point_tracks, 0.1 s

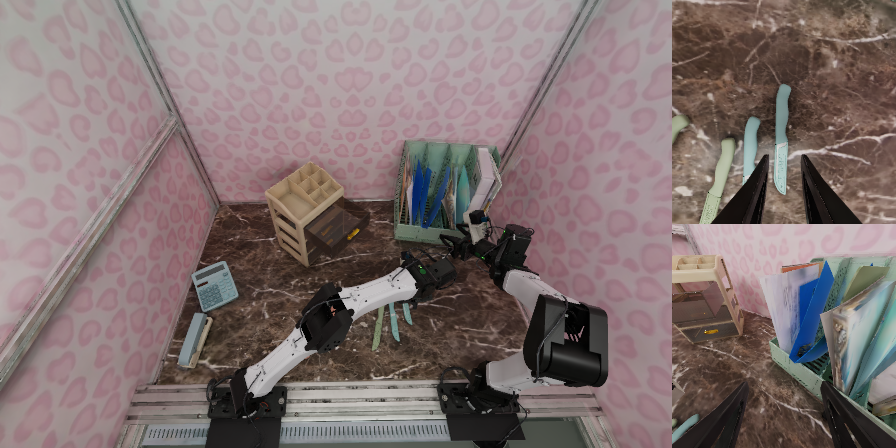R 363 27 873, -54 -43 72, 83 -42 36, 75. L 226 216 884, 8 30 95, 99 -10 -5, 35. Camera 884, -1 -64 -77
0: (487.9, 252.0, 0.786)
1: (441.6, 239.3, 0.856)
2: (462.4, 226.1, 0.891)
10: (414.9, 289.2, 0.770)
11: (416.3, 291.5, 0.883)
12: (398.8, 293.0, 0.885)

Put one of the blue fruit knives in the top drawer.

0: (487.9, 252.0, 0.786)
1: (441.5, 239.3, 0.856)
2: (462.3, 226.0, 0.890)
10: (414.3, 289.3, 0.772)
11: (416.0, 291.5, 0.885)
12: (398.2, 293.1, 0.887)
